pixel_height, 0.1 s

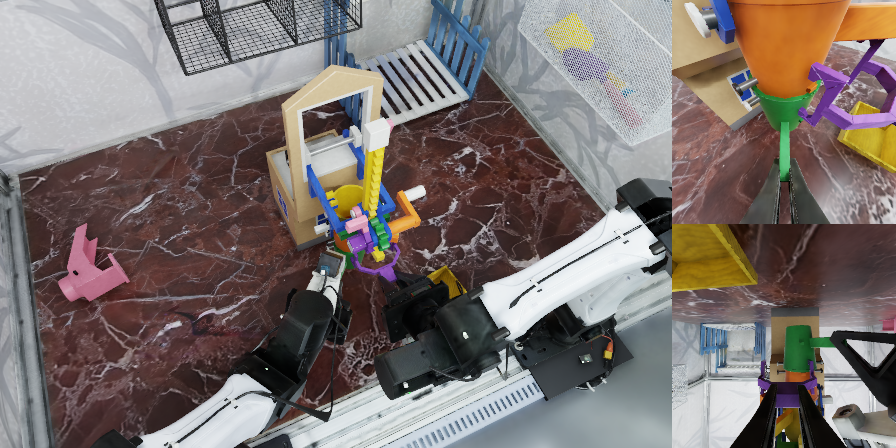R 88 711 322, -37 46 81, -91 1 -42, 21. L -2 764 333, 32 48 81, 93 0 -37, 9. Camera 857, 0 86 51, 100 0 0

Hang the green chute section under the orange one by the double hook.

R384282145500500500479 L334289091499500501491
